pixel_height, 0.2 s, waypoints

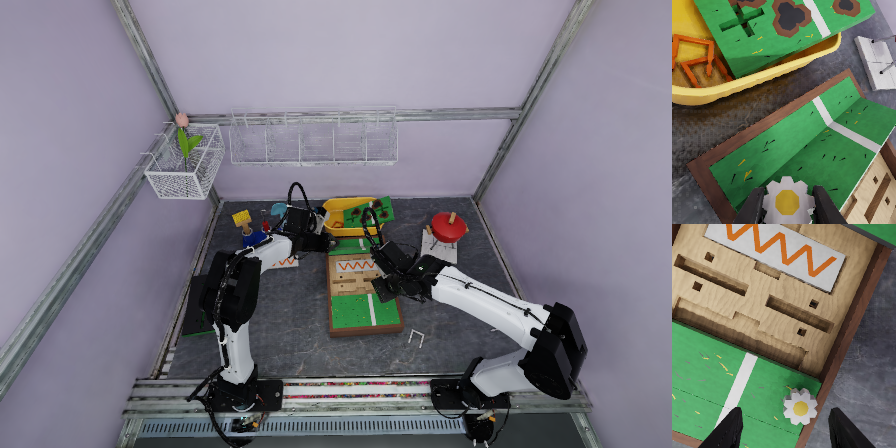R 140 744 377, -14 91 38, 90 -4 44, 50. L -16 780 560, 67 63 39, 74 -49 -46, 30. Camera 877, -1 77 64, 100 1 0

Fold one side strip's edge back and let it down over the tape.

R391290131501528504499 L332240107526502510498
